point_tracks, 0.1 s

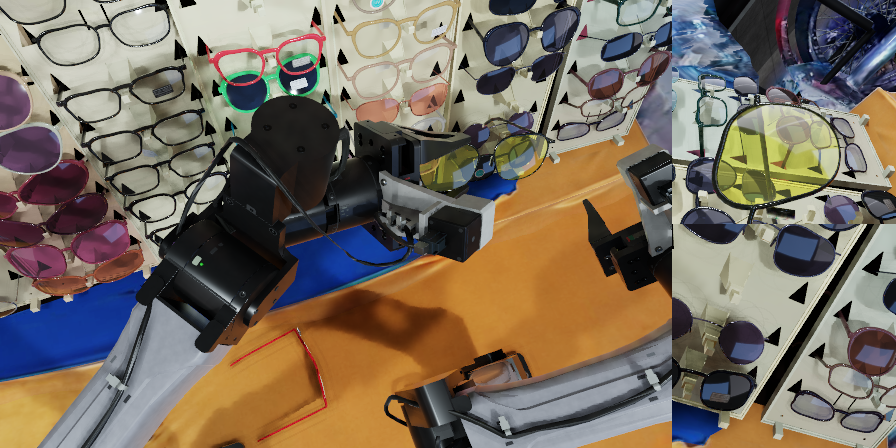R 306 -34 497, -9 -69 72, 82 -46 -34, 77. L 111 -54 442, 90 -26 34, 7 87 49, 45. Camera 801, 0 -35 -94
0: (703.6, 280.4, 0.411)
1: (583.1, 212.8, 0.513)
2: (678.8, 168.0, 0.480)
10: (339.1, 196.5, 0.401)
11: (453.6, 197.1, 0.458)
12: (457.5, 131.8, 0.426)

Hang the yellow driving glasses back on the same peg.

0: (710.7, 280.1, 0.402)
1: (588.3, 207.5, 0.503)
2: (689.4, 162.3, 0.467)
10: (384.3, 174.5, 0.413)
11: (498.7, 174.9, 0.459)
12: (506.7, 116.9, 0.426)
